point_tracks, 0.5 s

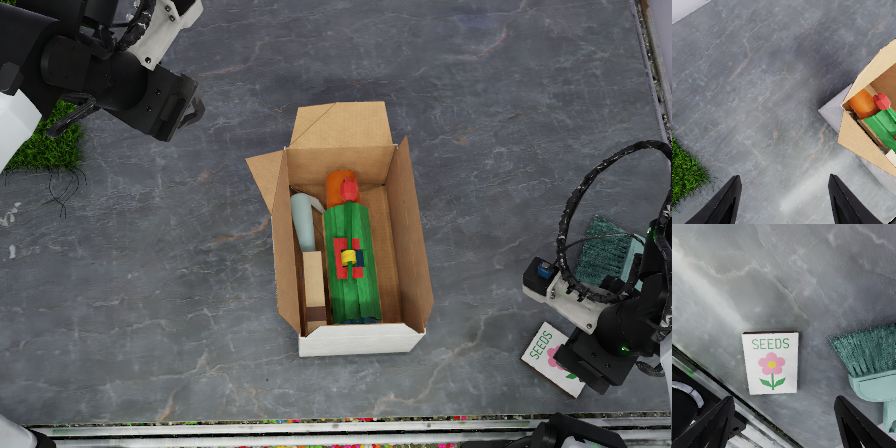R 298 139 788, -10 27 96, 61 -74 27, 79. L -179 -138 702, 28 -2 96, 83 51 -23, 66. Camera 850, 5 -36 -93
0: (635.2, 327.3, 0.673)
1: (560.7, 371.8, 0.774)
2: (602.2, 307.4, 0.801)
10: (100.4, 74.4, 0.587)
11: (201.1, 115.1, 0.692)
12: (139.5, 77.8, 0.712)

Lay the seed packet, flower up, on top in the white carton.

0: (633.3, 330.2, 0.673)
1: (558.5, 377.8, 0.772)
2: (598.9, 312.8, 0.802)
10: (100.5, 74.4, 0.587)
11: (200.7, 115.0, 0.692)
12: (139.8, 78.2, 0.712)
